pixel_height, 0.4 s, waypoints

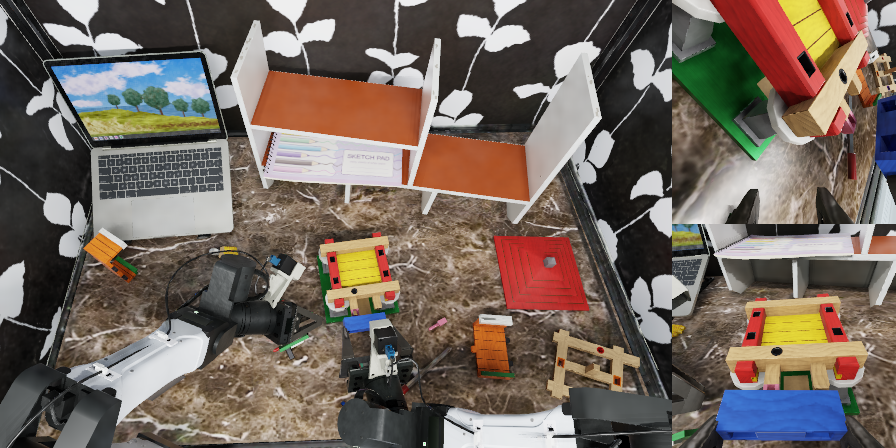R 57 711 186, -18 27 95, 98 9 16, 73. L -43 748 220, 80 58 17, 58 -66 -48, 37. Camera 818, 0 87 49, 100 -1 0

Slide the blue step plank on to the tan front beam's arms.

R372334080504501489486 L310320065497500502501
